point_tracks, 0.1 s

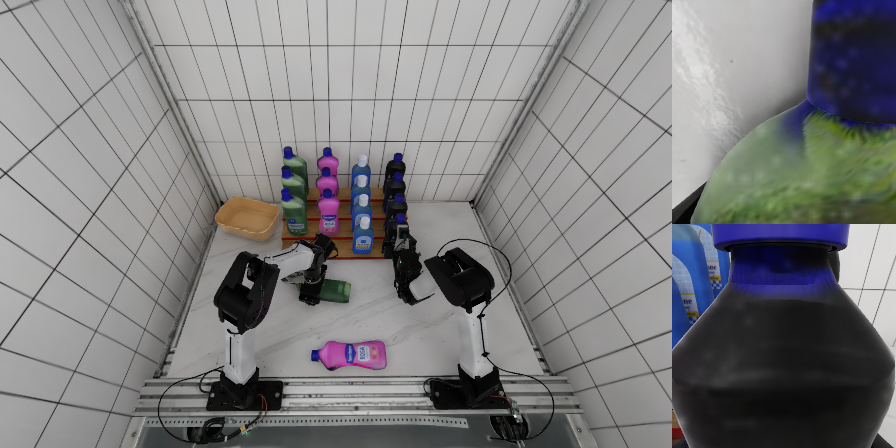R 222 38 998, 0 -74 67, 100 -1 -2, 69. L -74 232 949, -1 64 77, 17 -76 63, 91. Camera 889, -1 -64 -76
0: (401.2, 261.6, 0.918)
1: (383.9, 234.5, 0.999)
2: (408.3, 234.2, 0.997)
10: (313.0, 272.9, 0.857)
11: (318.2, 276.2, 0.984)
12: (311.2, 305.0, 0.914)

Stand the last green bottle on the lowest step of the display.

0: (401.3, 262.9, 0.925)
1: (386.2, 235.5, 1.004)
2: (406.5, 235.3, 1.003)
10: (313.4, 272.0, 0.859)
11: (317.9, 278.5, 0.978)
12: (312.8, 300.5, 0.924)
